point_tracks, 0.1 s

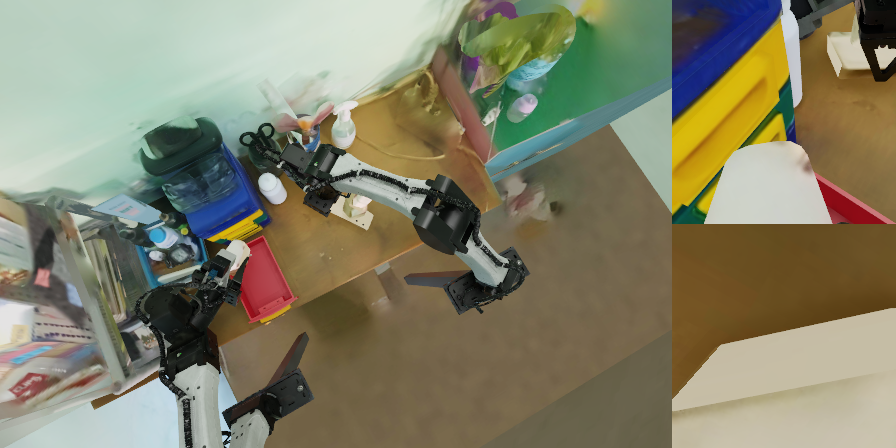R -24 -66 933, -1 20 98, 51 -84 18, 60. L -220 74 797, 35 -73 58, 89 45 3, 41. Camera 928, 0 -15 -99
0: (326.2, 184.1, 0.815)
1: (318.6, 211.5, 0.926)
2: (334.8, 185.7, 0.940)
10: (205.3, 304.7, 0.727)
11: (248.4, 263.9, 0.798)
12: (223.6, 251.5, 0.796)

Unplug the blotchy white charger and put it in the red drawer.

0: (327.1, 184.2, 0.818)
1: (323.9, 205.3, 0.931)
2: (331.6, 192.6, 0.939)
10: (208.6, 306.4, 0.737)
11: (246.9, 265.4, 0.810)
12: (239.3, 261.0, 0.812)
